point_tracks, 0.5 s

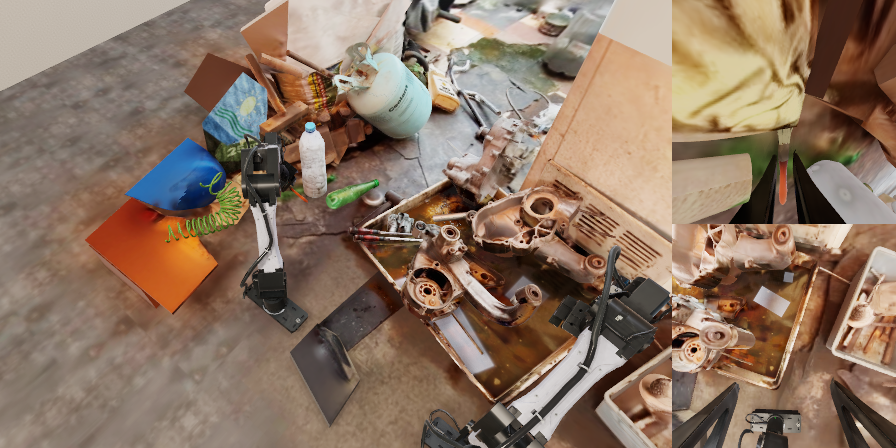R 506 216 872, 28 22 94, 78 52 -35, 92. L -165 -133 1512, 22 31 93, 65 -75 10, 15. Camera 1150, 0 -60 -80
0: (600.7, 329.9, 0.760)
1: (556.7, 313.1, 0.892)
2: (610.5, 346.0, 0.853)
10: (278.1, 172.3, 1.401)
11: (292.9, 182.8, 1.513)
12: (286.4, 190.1, 1.510)

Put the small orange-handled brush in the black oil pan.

0: (600.7, 329.9, 0.760)
1: (556.7, 313.0, 0.892)
2: (610.5, 346.0, 0.853)
10: (278.4, 174.7, 1.404)
11: (292.8, 185.9, 1.517)
12: (287.3, 192.2, 1.513)
